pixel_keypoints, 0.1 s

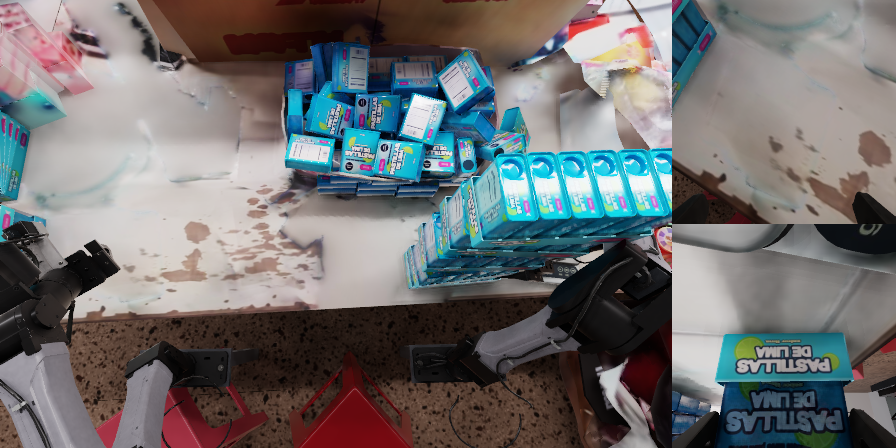R 383 79 791, -57 31 76, 8 94 -32, 81. L -481 75 650, -33 -26 91, 84 -52 16, 91. Camera 844, -1 -31 -95

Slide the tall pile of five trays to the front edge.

R723530499665524499673577507 L222600500276534500218584499
